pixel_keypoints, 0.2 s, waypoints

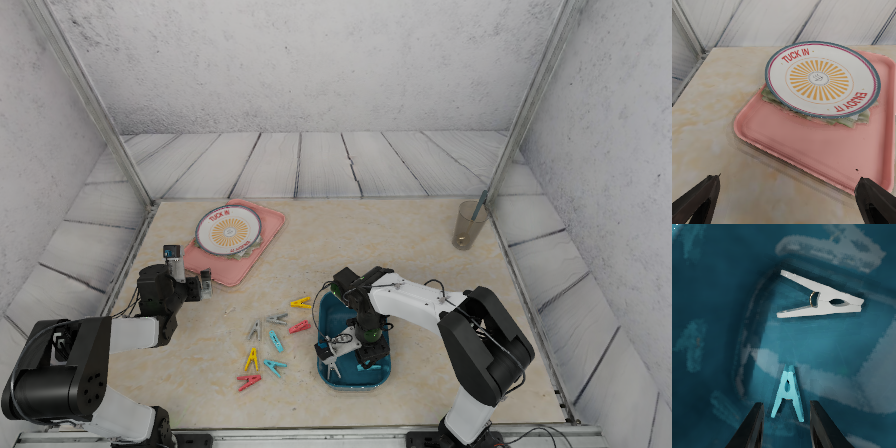R 65 308 835, -4 80 60, -31 -58 75, 34. L -384 129 947, -5 -35 93, 100 -3 5, 93. Camera 875, 0 -67 -74

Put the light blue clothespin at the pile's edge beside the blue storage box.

R533651501532718496523683503 L337611500378572500331575500
